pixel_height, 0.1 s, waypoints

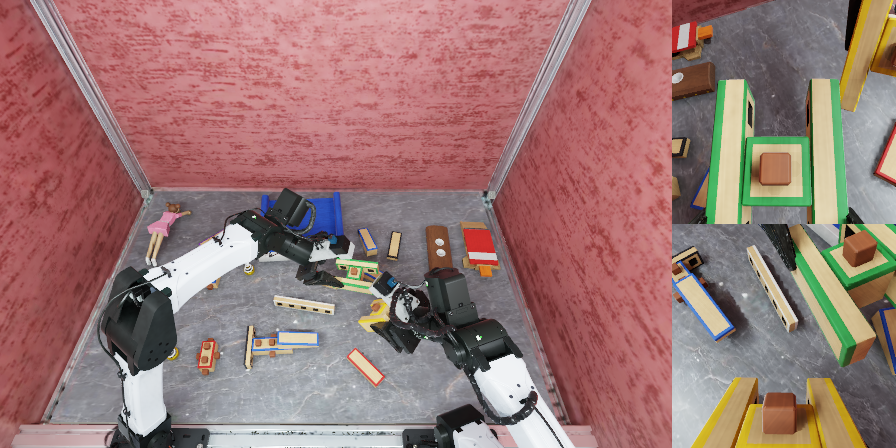R 102 702 334, -58 67 46, 60 -3 80, 63. L 15 699 440, 80 59 -12, -24 14 -96, 62. Camera 893, 0 77 64, 100 0 0

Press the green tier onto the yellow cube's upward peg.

R382317199504484505460 L335261252510501482460
